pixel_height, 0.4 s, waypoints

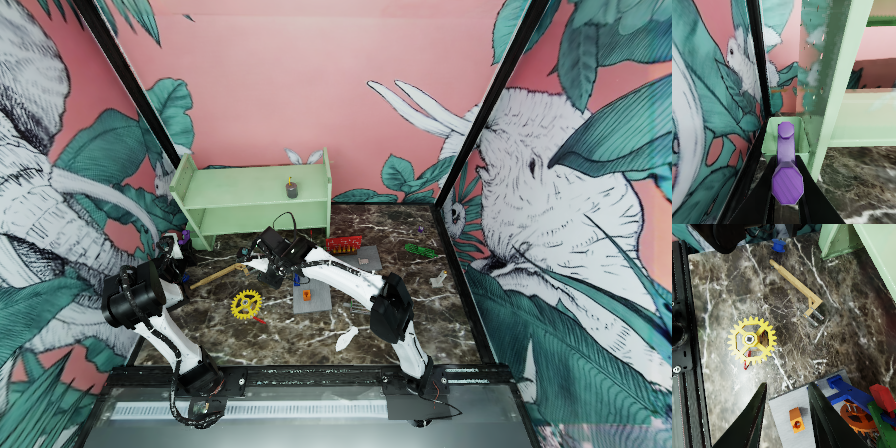R -204 712 367, -53 83 16, 25 -3 97, 40. L -538 773 532, -10 8 99, 99 2 10, 17. Camera 891, 2 77 63, 100 -2 0

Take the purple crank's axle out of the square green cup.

R266276179500500500501 L177239181500500500483
